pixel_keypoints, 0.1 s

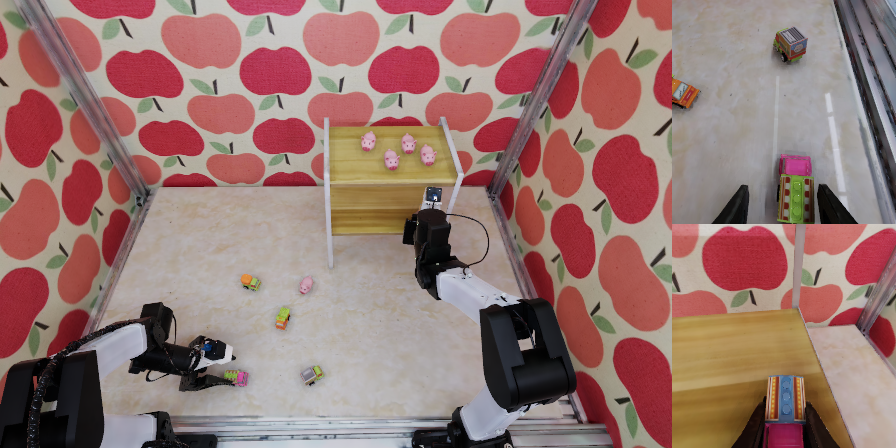R 219 -20 917, 14 -51 85, 99 11 -9, 27. L -242 326 822, 78 38 50, 3 78 -63, 50. Camera 890, 0 -63 -78

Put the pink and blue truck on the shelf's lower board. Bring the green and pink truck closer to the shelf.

R591531506575489507599493506 L329706461384743466386690475
